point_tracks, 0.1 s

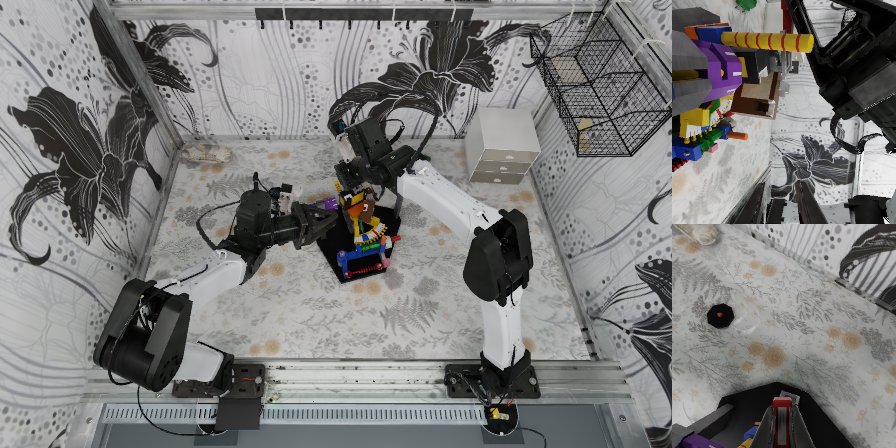R 23 -135 903, -36 -12 92, 83 -49 26, 11. L -12 -10 825, 90 -20 38, 21 -57 -79, 19. Camera 903, -1 -52 -86
0: (366.7, 168.5, 0.792)
1: (340.2, 172.3, 0.899)
2: (350.6, 166.6, 0.907)
10: (279.7, 230.3, 0.779)
11: (332.4, 214.2, 0.809)
12: (329.0, 224.4, 0.841)

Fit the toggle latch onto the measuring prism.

0: (366.7, 171.0, 0.798)
1: (342.2, 173.7, 0.906)
2: (348.8, 170.0, 0.912)
10: (279.6, 230.3, 0.779)
11: (332.4, 214.1, 0.809)
12: (329.0, 224.3, 0.840)
